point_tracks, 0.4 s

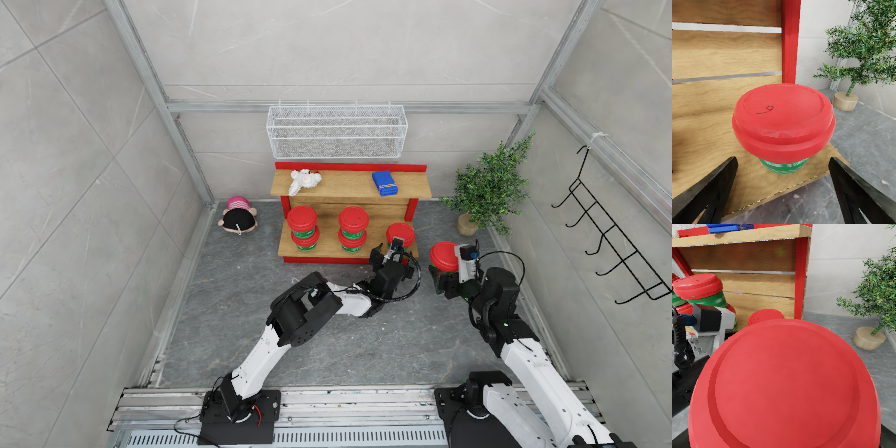R 305 118 805, -31 -47 83, 95 -21 24, 75. L 195 88 933, 35 -59 73, 93 28 -22, 94. Camera 879, 0 -64 -77
0: (474.5, 294.1, 0.706)
1: (429.5, 269.9, 0.794)
2: (458.4, 261.6, 0.817)
10: (387.5, 277.7, 0.845)
11: (412.9, 256.4, 0.920)
12: (378.7, 245.8, 0.945)

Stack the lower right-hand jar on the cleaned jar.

0: (469.4, 283.9, 0.703)
1: (433.3, 254.5, 0.790)
2: (450.5, 250.2, 0.801)
10: (376.2, 290.4, 0.803)
11: (403.4, 268.1, 0.881)
12: (368.1, 256.0, 0.904)
